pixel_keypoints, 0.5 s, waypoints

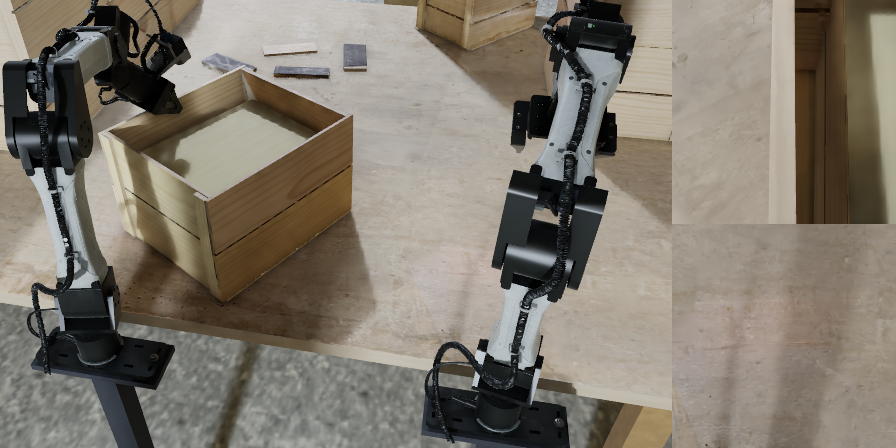R 324 -112 971, 7 38 92, 98 13 -13, 94. L -313 -227 1263, 44 24 86, 75 42 -50, 7. Camera 855, 0 -76 -64

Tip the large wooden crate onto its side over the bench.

R737324500 L259293488300335499293331493
